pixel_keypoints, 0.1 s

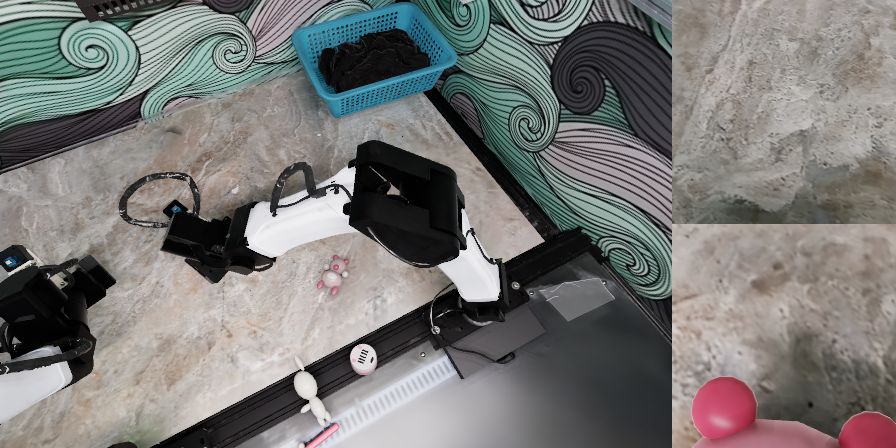R -239 49 715, -46 4 88, 59 -73 34, 62. L -493 101 658, -58 -31 75, 74 -59 32, 94. Camera 700, 0 -46 -89

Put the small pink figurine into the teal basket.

R403499427379514447396490429 L231632500
